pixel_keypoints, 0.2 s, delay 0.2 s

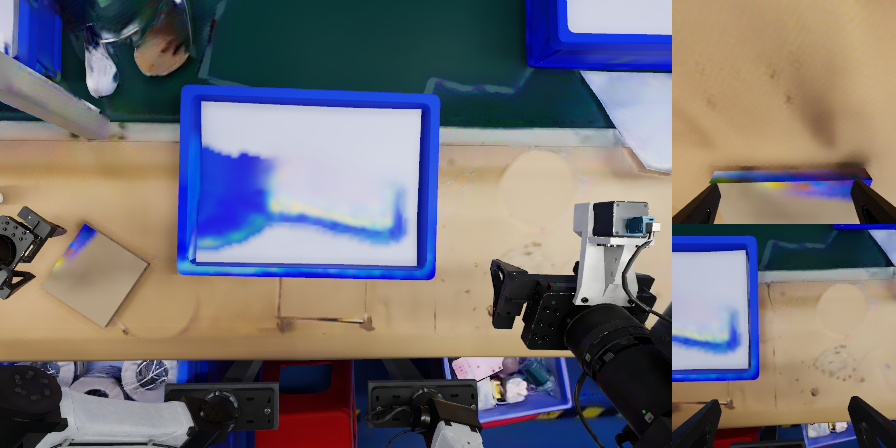R 230 52 416, -1 -42 91, 100 3 3, 95. L -523 51 661, -1 8 100, 55 -83 7, 95. Camera 723, 4 -6 -100

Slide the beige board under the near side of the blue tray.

L167554541241512534206590535
